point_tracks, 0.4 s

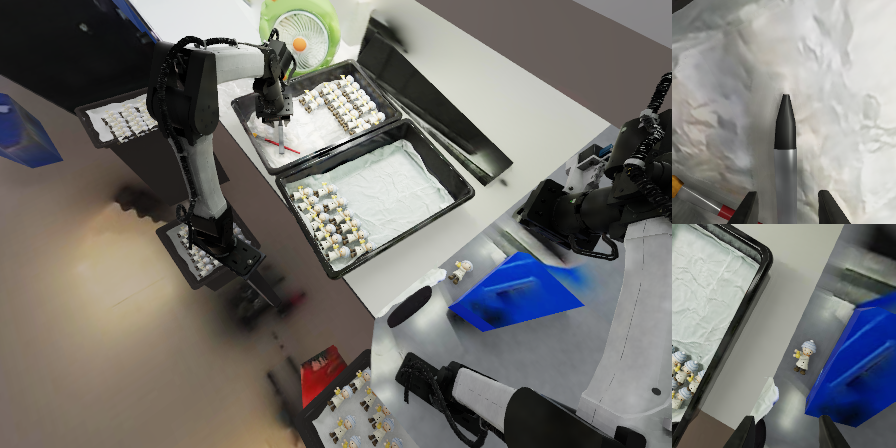R 330 -7 492, 3 6 100, 86 50 -6, 37. L -173 -308 883, -2 24 97, 99 -9 5, 34. Camera 721, 0 -45 -90
0: (588.7, 213.0, 0.372)
1: (514.4, 211.4, 0.493)
2: (544.5, 228.2, 0.490)
10: (271.7, 97.2, 0.766)
11: (288.2, 122.7, 0.884)
12: (270.4, 124.1, 0.881)

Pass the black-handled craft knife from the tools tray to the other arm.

0: (588.7, 213.1, 0.372)
1: (514.7, 211.5, 0.493)
2: (544.2, 228.1, 0.490)
10: (273.2, 104.5, 0.792)
11: (289.1, 128.4, 0.910)
12: (271.4, 129.8, 0.907)
